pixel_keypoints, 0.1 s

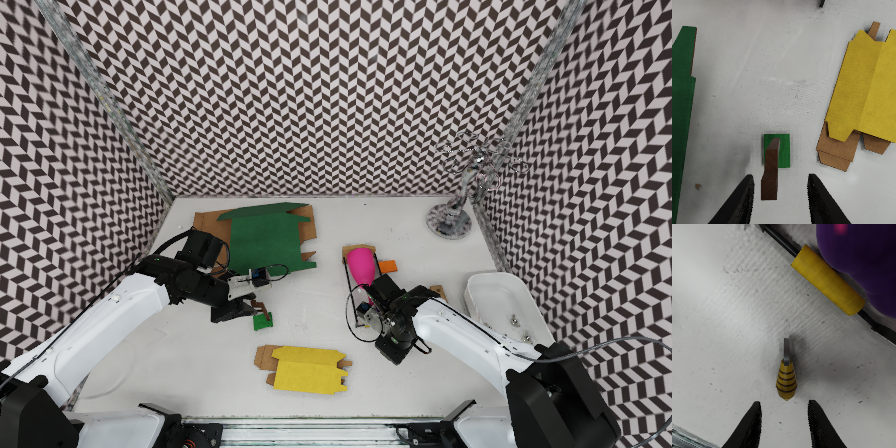R 142 306 728, 0 63 77, 68 -57 47, 35. L -201 191 703, 50 45 73, 24 74 -63, 38. Camera 797, -1 -64 -77

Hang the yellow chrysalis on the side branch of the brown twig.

R566663520550702515565674519 L378596512419636510416599515
